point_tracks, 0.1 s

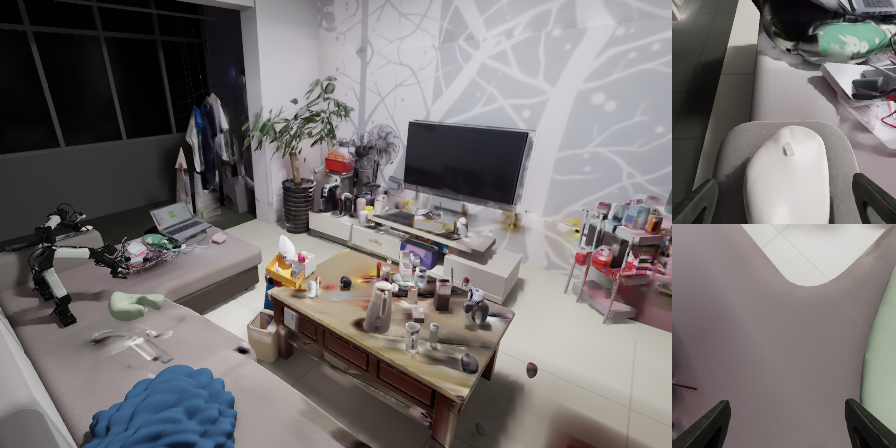R -1386 326 2361, 52 61 60, 24 57 -79, 81. L -2001 35 2846, 53 30 79, 77 23 -60, 94. Camera 1367, 0 -92 -39
0: (110.5, 263.4, 2.289)
1: (128.5, 268.2, 2.401)
2: (125.1, 278.5, 2.321)
10: (68.6, 223.9, 2.751)
11: (88.0, 230.1, 2.812)
12: (83.0, 226.8, 2.880)

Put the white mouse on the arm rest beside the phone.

0: (110.5, 263.4, 2.289)
1: (128.5, 268.1, 2.401)
2: (125.1, 278.5, 2.320)
10: (68.1, 222.7, 2.745)
11: (87.6, 228.9, 2.808)
12: (82.5, 225.3, 2.875)
